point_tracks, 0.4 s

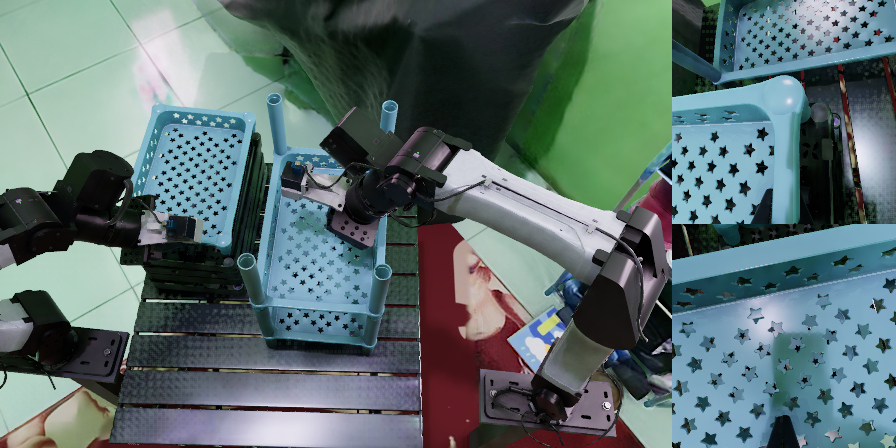R -5 3 855, -44 32 84, 27 -84 47, 0. L -236 23 904, 64 16 75, -7 99 -15, 12. Camera 950, 1 -48 -88
0: (372.5, 196.8, 0.755)
1: (331.0, 231.7, 0.851)
2: (334.7, 220.4, 0.860)
10: (115.1, 226.8, 0.814)
11: (184.9, 248.9, 0.901)
12: (187.1, 229.0, 0.906)

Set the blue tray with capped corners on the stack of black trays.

0: (380.2, 210.9, 0.773)
1: (343.3, 246.8, 0.870)
2: (346.8, 235.7, 0.880)
10: (115.0, 228.1, 0.814)
11: (187.2, 246.7, 0.899)
12: (188.8, 234.1, 0.902)
